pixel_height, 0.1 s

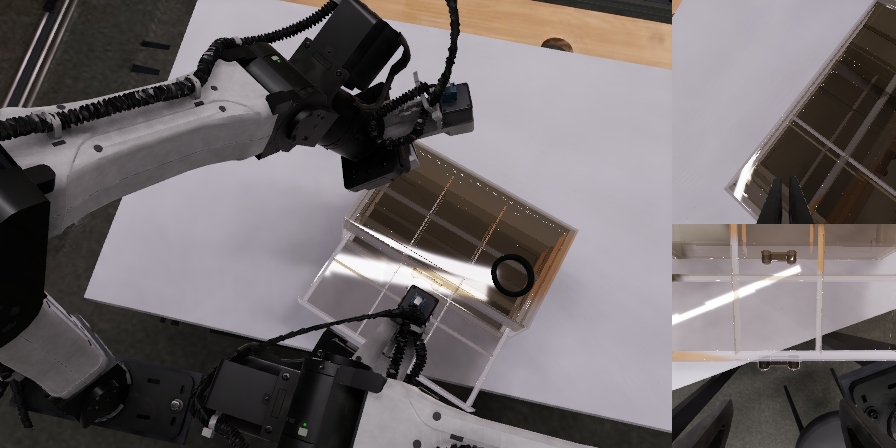R 39 624 48, 20 94 27, 84 -2 -55, 77. L 83 591 288, 62 78 7, 10 1 -100, 5. Camera 709, 0 94 34, 100 0 0

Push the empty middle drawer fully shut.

R369375071502500501501 L399166107497498505501
